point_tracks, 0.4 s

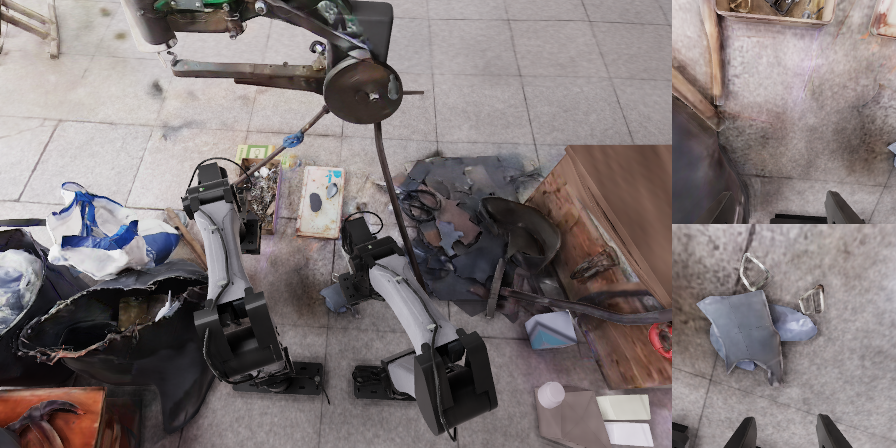R 57 161 905, -7 43 90, 94 -27 20, 39. L -211 57 876, -1 40 92, 100 -4 2, 59. Camera 965, 1 -46 -89
0: (367.8, 277.8, 0.797)
1: (348.5, 297.4, 0.899)
2: (372.3, 289.7, 0.911)
10: (228.9, 228.6, 0.766)
11: (259.5, 248.6, 0.877)
12: (224.3, 249.9, 0.875)

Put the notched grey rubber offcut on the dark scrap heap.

0: (359.6, 285.4, 0.812)
1: (343.8, 304.6, 0.915)
2: (367.1, 297.0, 0.924)
10: (229.0, 228.6, 0.765)
11: (259.7, 248.6, 0.877)
12: (224.2, 249.8, 0.875)
